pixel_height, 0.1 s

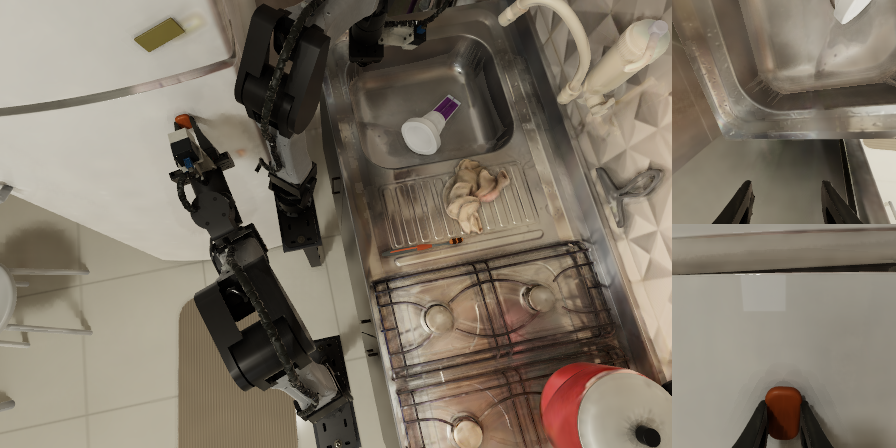R -259 631 329, -38 -19 91, 92 0 38, 24. L 56 728 552, -2 97 24, 1 24 -97, 49. Camera 940, 0 97 24, 100 0 0

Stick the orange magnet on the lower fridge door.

R185119323503502502512 L363051213
